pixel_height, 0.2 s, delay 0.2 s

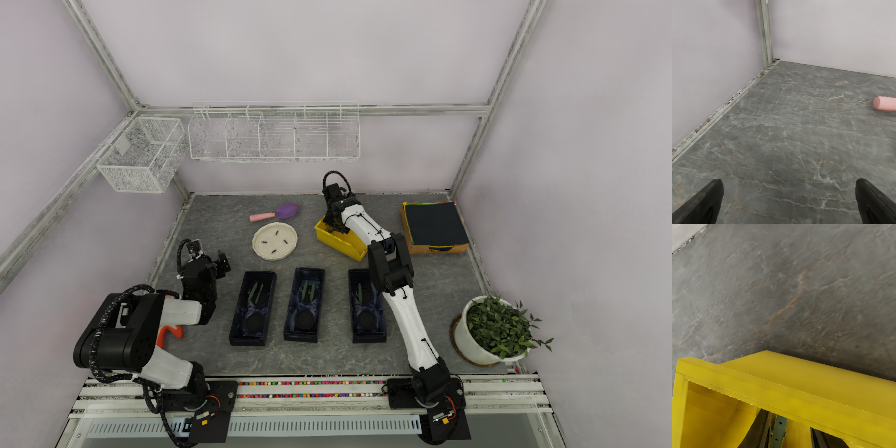R -1 845 684, -7 87 48, 90 27 -35, 28. L -434 781 493, -39 31 87, 92 3 40, 92. Camera 877, -1 78 63, 100 1 0

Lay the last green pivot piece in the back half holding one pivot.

R335227016500498502499 L205258096500500500500
